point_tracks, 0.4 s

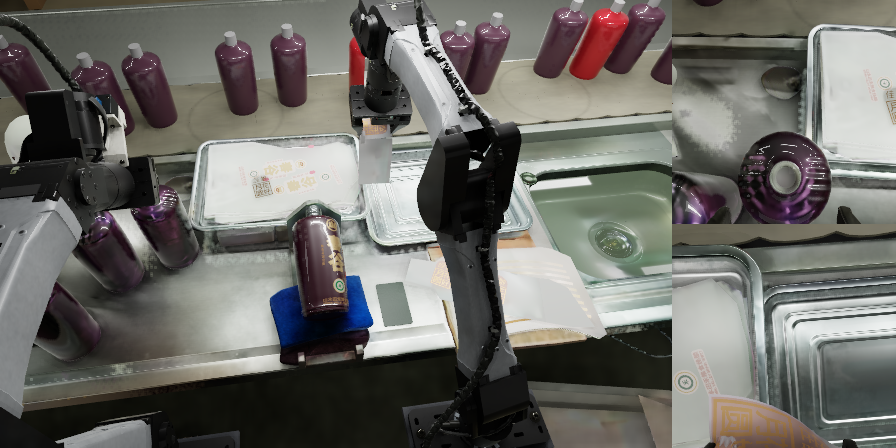R 74 -177 804, -2 37 93, 100 -6 4, 58. L -299 -61 640, -12 -13 98, 99 -12 10, 52. Camera 711, 1 -60 -80
0: (383.2, 86.4, 0.692)
1: (354.7, 130.3, 0.802)
2: (396.2, 128.1, 0.806)
10: (101.0, 186.3, 0.522)
11: (160.1, 180.2, 0.643)
12: (109.8, 185.5, 0.636)

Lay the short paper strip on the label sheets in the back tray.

0: (384.8, 83.8, 0.681)
1: (351.1, 133.8, 0.781)
2: (387.7, 121.9, 0.801)
10: (100.9, 186.1, 0.521)
11: (160.0, 180.2, 0.643)
12: (109.9, 185.4, 0.636)
